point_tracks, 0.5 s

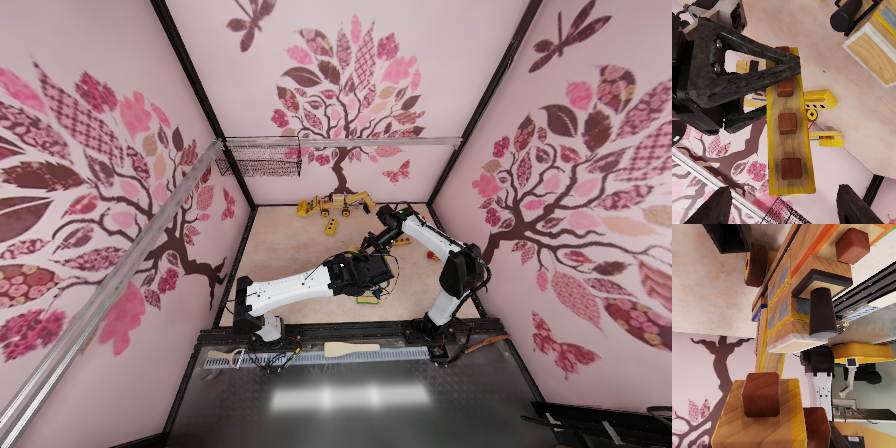R 111 129 767, -71 65 27, 41 70 -59, 43. L 74 121 665, 12 -21 97, -75 63 23, 58. Camera 871, 0 -64 -77
0: (386.3, 237.2, 0.734)
1: (359.5, 249.7, 0.785)
2: (367.2, 262.0, 0.748)
10: (356.2, 273.8, 0.549)
11: (348.4, 264.4, 0.674)
12: (365.4, 251.5, 0.656)

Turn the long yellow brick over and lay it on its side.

0: (386.6, 236.6, 0.733)
1: (361.7, 252.9, 0.768)
2: (364.2, 256.8, 0.756)
10: (355.0, 273.7, 0.550)
11: (346.7, 262.9, 0.675)
12: (363.3, 250.0, 0.657)
